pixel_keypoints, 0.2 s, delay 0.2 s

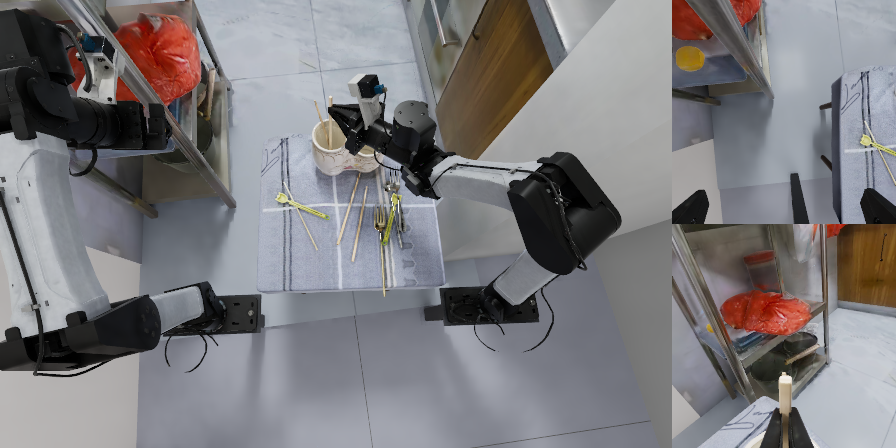R -4 -232 706, -80 -53 29, 60 -69 40, 6. L -325 -153 563, -3 -17 98, 100 -1 3, 95. Camera 804, 1 -30 -96

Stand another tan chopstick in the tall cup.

R550381515497353516508336524 L254348500
